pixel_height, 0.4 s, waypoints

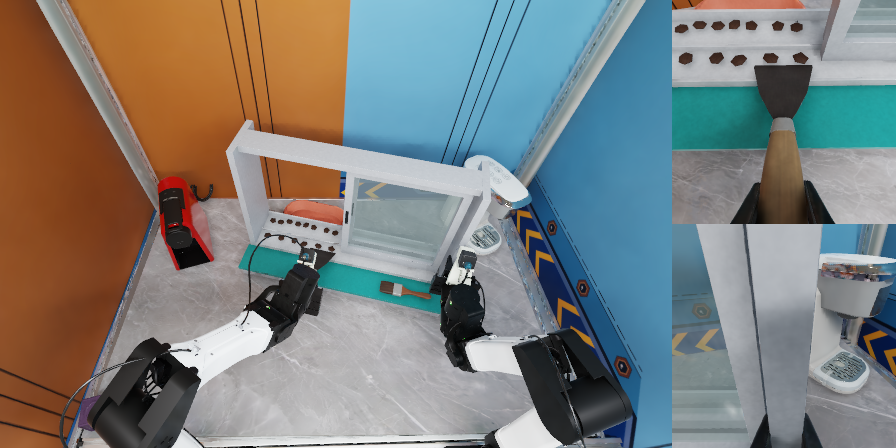R 316 740 475, 23 10 97, 97 0 -23, 17. L -46 792 428, 18 67 72, 97 1 -25, 27. Camera 901, 3 78 62, 100 -3 0

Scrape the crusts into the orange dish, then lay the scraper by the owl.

R453261162500500500483 L307284094509499498473
